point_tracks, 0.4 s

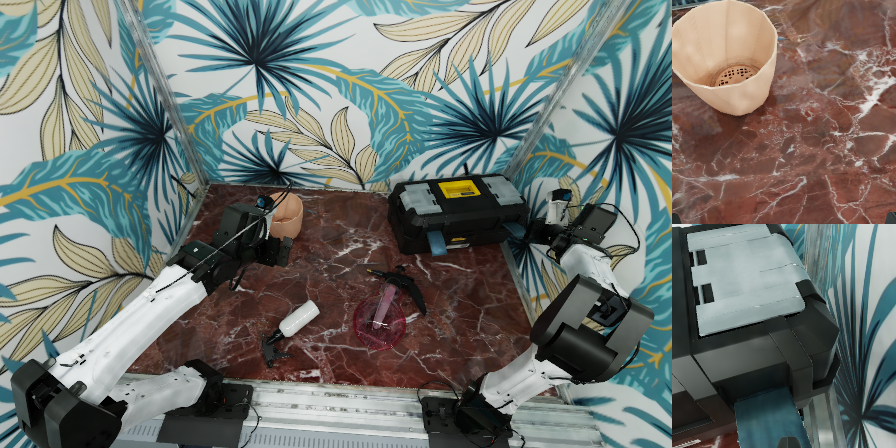R 557 -3 820, 10 -32 94, 99 13 -6, 0. L -160 40 717, 20 -13 97, 96 23 -17, 94. Camera 817, 3 -63 -77
0: (559.3, 238.4, 0.707)
1: (529.0, 222.5, 0.821)
2: (536.3, 223.4, 0.819)
10: (247.3, 250.7, 0.601)
11: (293.1, 246.0, 0.707)
12: (250.6, 234.7, 0.727)

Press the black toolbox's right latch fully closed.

0: (558.4, 240.5, 0.709)
1: (527.2, 224.1, 0.823)
2: (534.4, 225.0, 0.822)
10: (247.3, 250.8, 0.601)
11: (293.2, 246.0, 0.707)
12: (250.5, 234.7, 0.727)
